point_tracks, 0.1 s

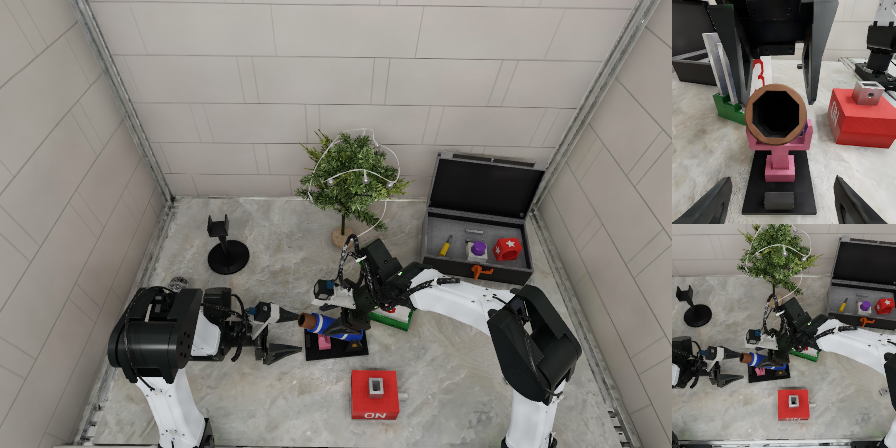R -21 211 871, -77 49 40, 12 74 -66, 58. L -90 247 895, 99 1 17, 10 76 -64, 75. Camera 922, 1 -65 -76
0: (370.6, 297.1, 0.823)
1: (324.8, 304.3, 0.897)
2: (328.6, 336.0, 0.846)
10: (241.8, 334.8, 0.875)
11: (296.9, 353.4, 0.865)
12: (295.4, 314.0, 0.926)

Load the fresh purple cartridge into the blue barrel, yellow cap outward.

0: (394.4, 287.2, 0.796)
1: (346.2, 292.8, 0.875)
2: (348.5, 324.8, 0.822)
10: (241.8, 334.8, 0.875)
11: (296.9, 353.7, 0.864)
12: (295.4, 313.8, 0.926)
